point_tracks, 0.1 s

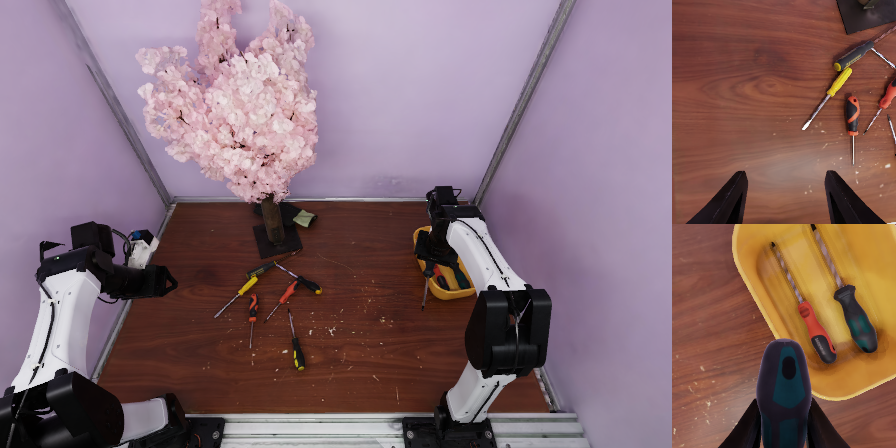R 256 92 868, 9 43 90, 95 24 -21, 28. L -415 146 765, 17 28 95, 98 -11 -14, 55. Camera 860, 0 -66 -75
0: (440.4, 241.1, 0.760)
1: (422.5, 255.8, 0.873)
2: (440.3, 260.4, 0.863)
10: (120.5, 279.8, 0.652)
11: (175.3, 284.4, 0.760)
12: (146.6, 287.0, 0.771)

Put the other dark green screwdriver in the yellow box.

0: (450.0, 225.3, 0.782)
1: (433.8, 247.1, 0.886)
2: (441.2, 247.4, 0.885)
10: (120.5, 279.8, 0.652)
11: (175.5, 284.4, 0.760)
12: (146.4, 287.0, 0.771)
